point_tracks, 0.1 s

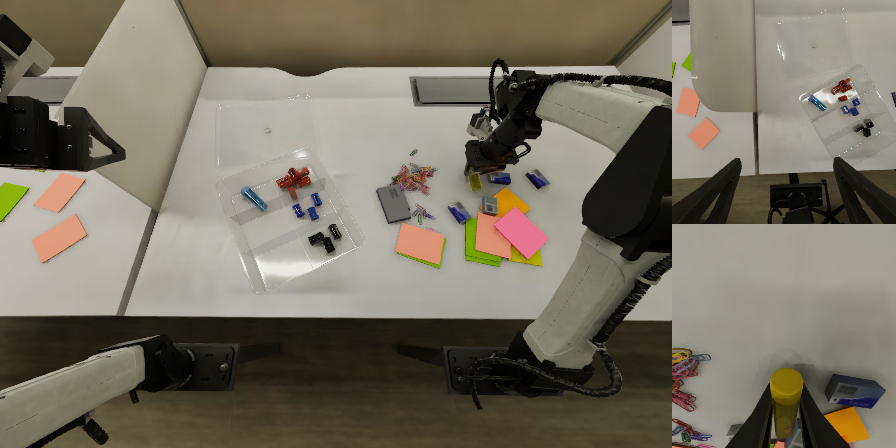R 352 -135 640, 1 32 95, 100 -6 2, 25. L -339 -95 328, 3 -5 100, 100 3 -3, 94. Camera 554, -1 -41 -91
0: (502.1, 142.0, 0.526)
1: (464.3, 172.2, 0.639)
2: (481.4, 171.1, 0.640)
10: (-72.4, 117.8, 0.208)
11: (121.6, 152.5, 0.326)
12: (38.1, 151.1, 0.330)

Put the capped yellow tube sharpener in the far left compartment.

0: (525.2, 125.4, 0.458)
1: (479.6, 155.1, 0.576)
2: (494.2, 154.4, 0.576)
10: (-72.7, 117.8, 0.208)
11: (121.6, 152.5, 0.326)
12: (38.0, 151.0, 0.330)
